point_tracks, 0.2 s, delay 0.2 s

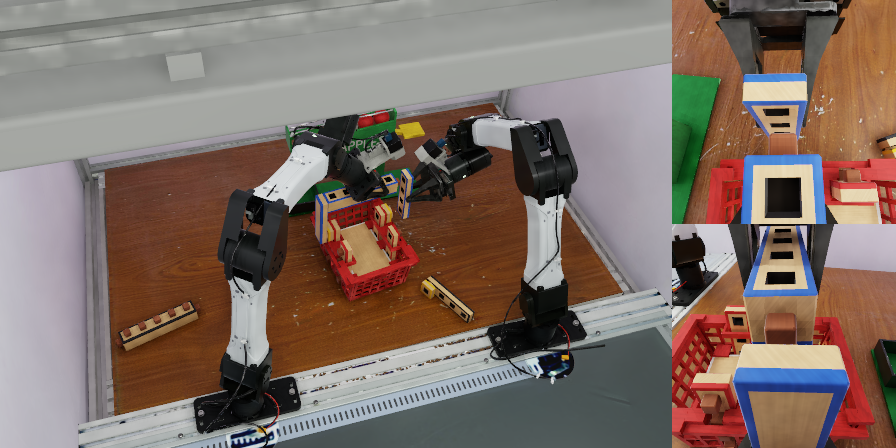R 160 -69 1423, -89 45 -5, -38 -70 61, 31. L 93 -79 1363, 63 26 73, 39 71 -59, 31. Camera 1164, 1 -67 -74
0: (456.4, 168.5, 1.429)
1: (413.6, 200.4, 1.408)
2: (403.2, 185.0, 1.439)
10: (344.7, 168.3, 1.276)
11: (385.3, 194.9, 1.348)
12: (374.8, 178.6, 1.378)

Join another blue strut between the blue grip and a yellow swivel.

0: (456.0, 168.5, 1.429)
1: (409.8, 195.3, 1.417)
2: (405.8, 189.3, 1.429)
10: (344.7, 168.3, 1.276)
11: (382.0, 189.9, 1.357)
12: (378.0, 183.5, 1.369)
